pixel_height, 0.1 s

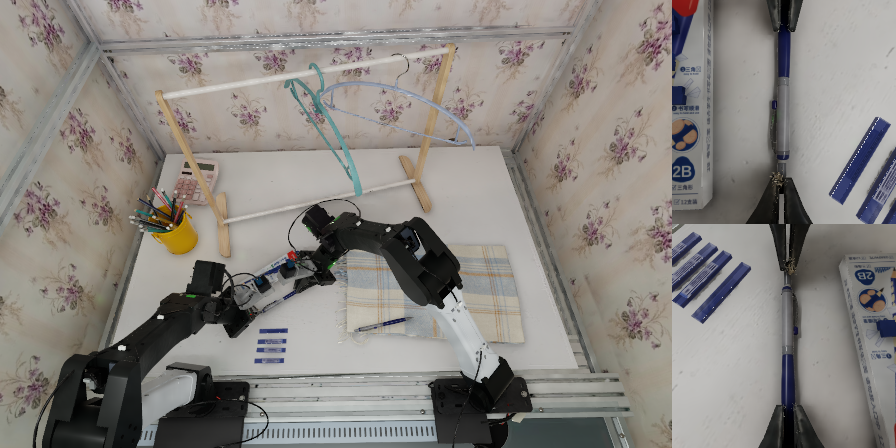R -117 908 390, -60 69 -40, -55 0 84, 8. L -223 897 321, 41 87 27, 56 -1 -83, 5. Camera 923, -2 84 54, 100 2 0

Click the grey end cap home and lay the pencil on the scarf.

R300288013500500498492 L255317014502502494495
